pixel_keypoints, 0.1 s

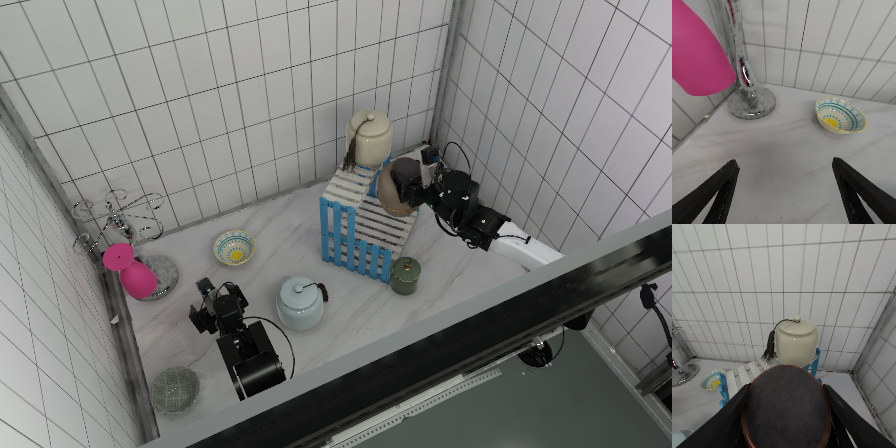R 170 -131 1283, -53 -62 59, 85 -40 34, 72. L -328 193 1403, -53 -40 75, 80 -53 28, 93. Camera 1333, 0 -62 -79

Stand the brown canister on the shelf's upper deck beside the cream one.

R596460486551430495579411491 L393646500393593499358627501
